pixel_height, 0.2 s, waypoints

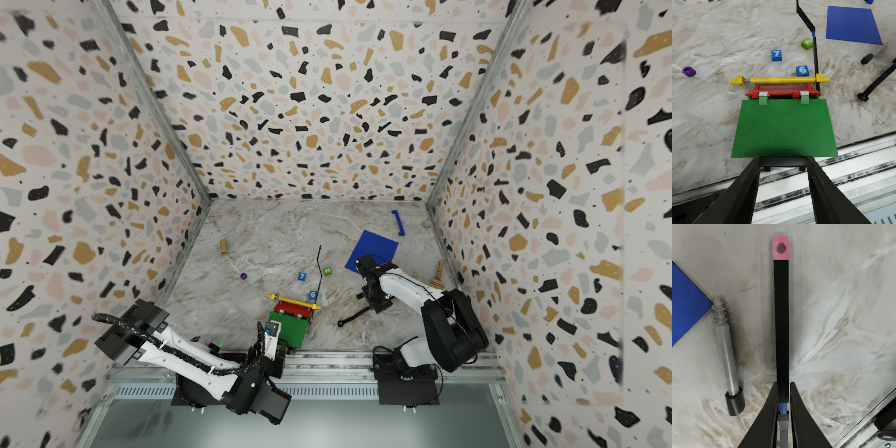R 176 844 330, 11 99 5, 45 0 -89, 12. L -148 782 183, 19 64 74, 97 -1 -24, 47. Camera 872, 3 76 64, 100 -4 0

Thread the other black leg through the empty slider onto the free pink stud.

R376301054501501500488 L278343090500500500455
